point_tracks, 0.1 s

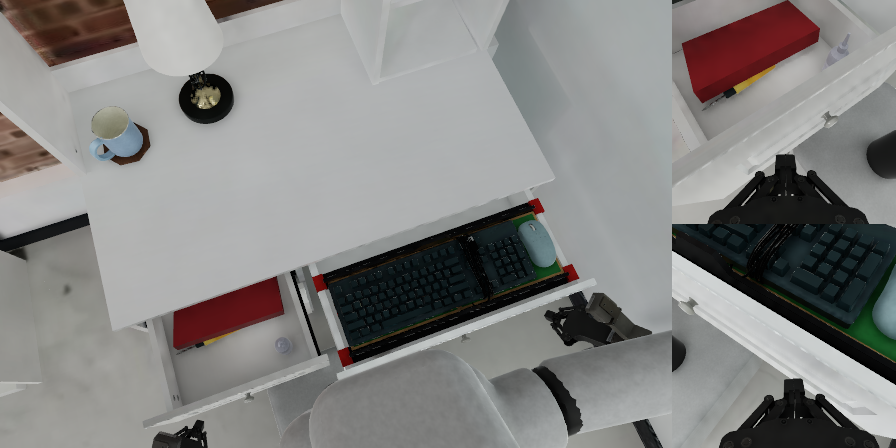R 461 198 1071, -62 -20 75, 57 -78 26, 0. L -276 407 1003, 22 -50 84, 96 26 -10, 0. Camera 1028, 0 -31 -95
0: (606.0, 336.2, 0.981)
1: (546.6, 319.2, 1.069)
2: (550.8, 311.6, 1.074)
10: (170.5, 479.6, 0.902)
11: (204.6, 426.0, 1.002)
12: (195.4, 423.1, 1.004)

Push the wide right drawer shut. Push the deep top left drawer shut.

0: (601.3, 326.9, 0.986)
1: (542.5, 310.5, 1.074)
2: (546.7, 303.0, 1.079)
10: (167.7, 468.4, 0.908)
11: (201.8, 416.0, 1.008)
12: (192.6, 413.1, 1.010)
